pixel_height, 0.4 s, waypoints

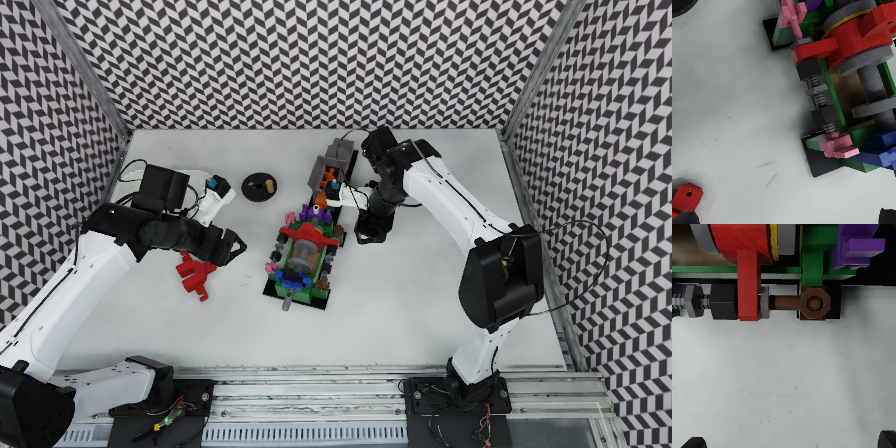R 72 735 448, -28 96 5, 22 1 98, 75. L -215 692 384, 43 83 36, 82 -19 -53, 81. Camera 880, 1 85 52, 100 -1 0

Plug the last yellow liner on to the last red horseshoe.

R440229140497486469501 L194250159481532535501
